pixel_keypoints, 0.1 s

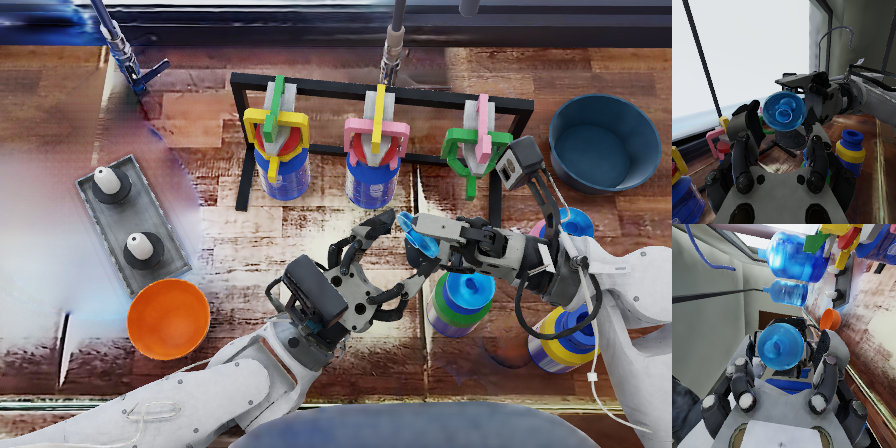R 83 8 686, -96 -26 8, 2 23 97, 84. L 82 18 681, 71 -69 -17, 65 73 -23, 57. Camera 893, 0 -38 -92

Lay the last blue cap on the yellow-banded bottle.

R682552497576496518570519478 L497635501598561502553488500
